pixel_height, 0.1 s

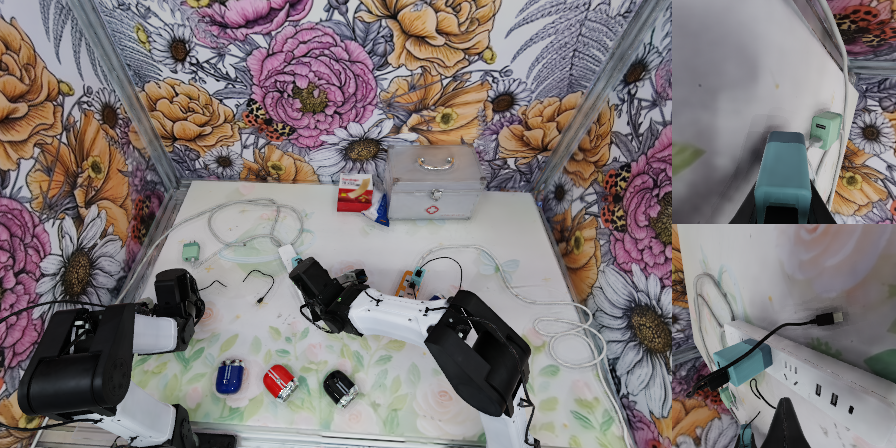R -67 768 420, -30 72 63, 31 69 -65, 0. L -383 802 442, -30 59 75, -15 -80 58, 26. Camera 836, -1 78 62, 100 1 0

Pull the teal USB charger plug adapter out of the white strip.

R312288065499500499500 L187282033518499499474
